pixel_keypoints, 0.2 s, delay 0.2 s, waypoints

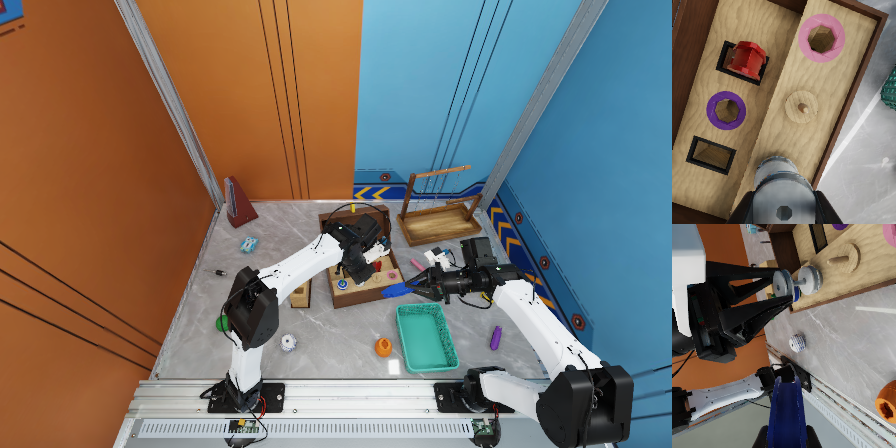R 201 168 742, -87 19 45, 44 70 56, 19. L 80 153 838, 29 50 82, 53 63 -57, 33. Camera 879, -1 -65 -76

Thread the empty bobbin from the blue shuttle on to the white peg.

R622586498573589506575595492 L516552499526577512523570489
